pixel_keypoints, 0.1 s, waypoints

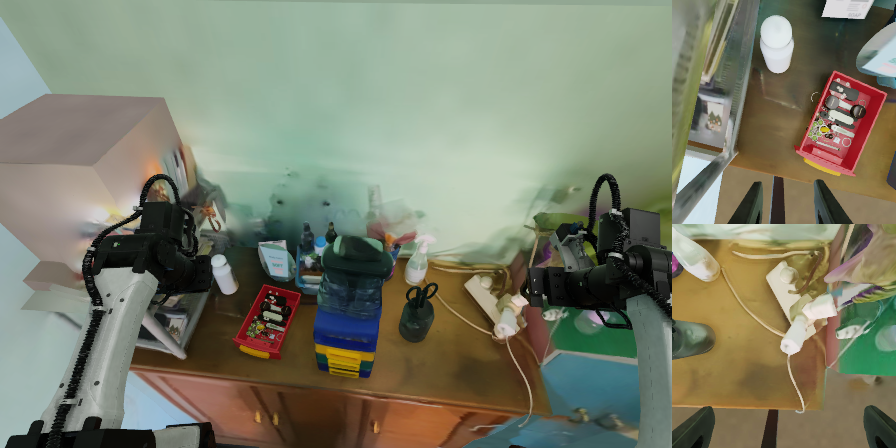R 413 131 614, 5 29 96, 100 5 -7, 94. L -294 124 684, -3 33 94, 99 -11 7, 33. Camera 831, 0 -70 -71

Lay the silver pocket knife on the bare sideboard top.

L378580586397585578378600564
